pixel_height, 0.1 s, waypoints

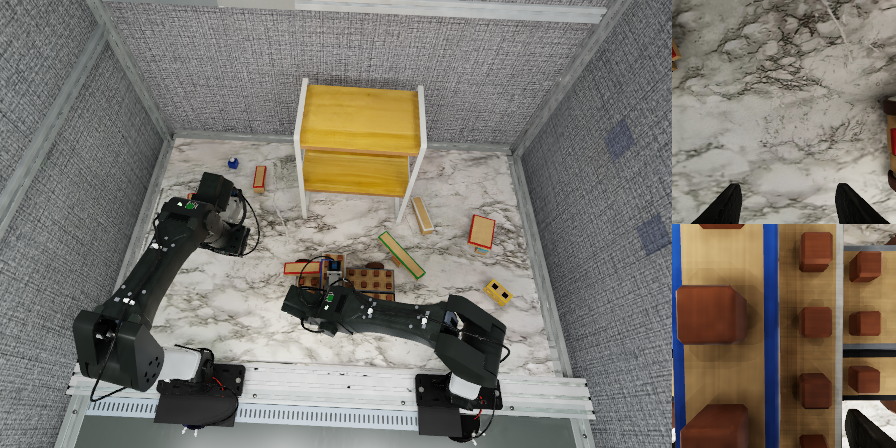R 10 914 266, 3 92 40, 100 -1 -5, 78. L -234 820 392, 6 97 24, 97 0 -23, 61. Camera 981, 2 88 48, 100 -2 0

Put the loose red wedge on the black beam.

R333307108497499501501 L238231144514498499499
